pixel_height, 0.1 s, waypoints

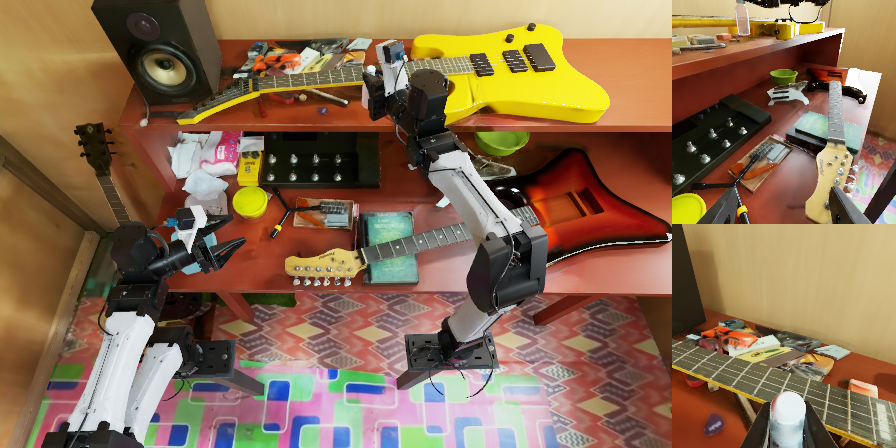R 66 551 647, -49 8 87, 87 -2 49, 20. L -220 689 356, 85 12 52, 53 -1 -85, 61. Camera 931, -1 88 47, 100 1 0

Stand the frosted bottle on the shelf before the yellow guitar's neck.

R370079371500501500489 L234230242500500500501
